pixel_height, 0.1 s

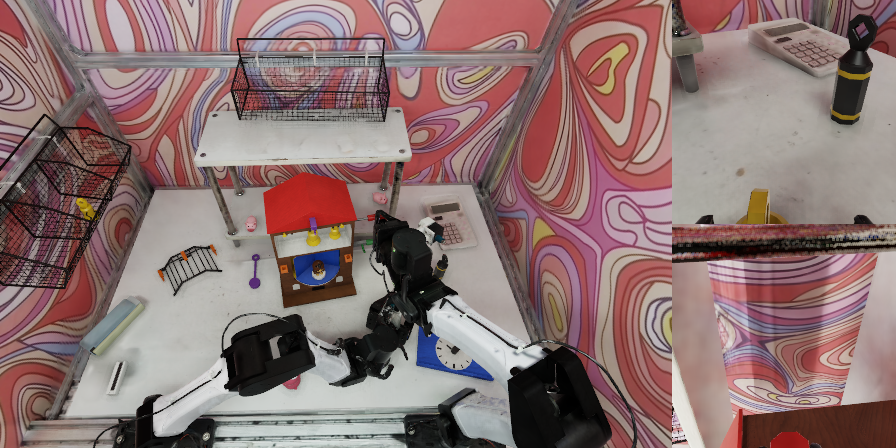R 97 611 513, -20 14 97, 4 99 -13, 14. L 159 829 411, 46 15 87, 88 -3 -47, 57. Camera 873, 0 78 63, 100 1 0

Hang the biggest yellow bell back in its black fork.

R381217263500501500497 L398302037499500503501
